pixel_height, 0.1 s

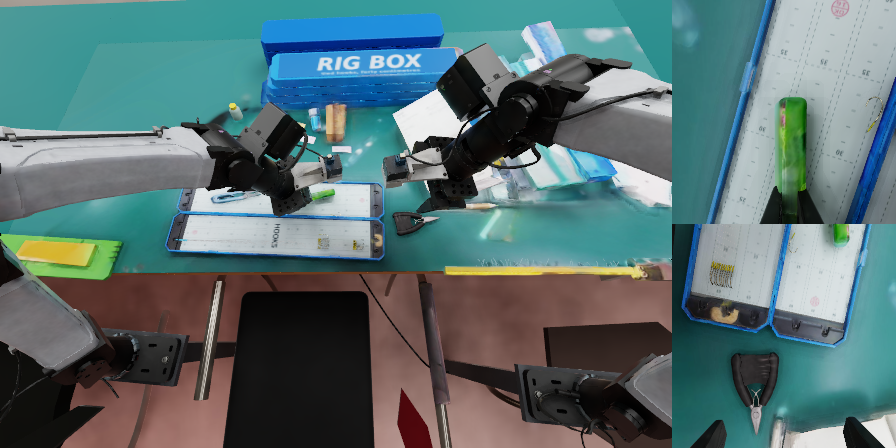R 133 451 251, -38 93 4, -16 -11 98, 73. L -81 530 284, 36 91 20, 24 12 -96, 10. Camera 551, -3 92 38, 100 3 0

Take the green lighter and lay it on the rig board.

R421205074489499494501 L308198020502503499490
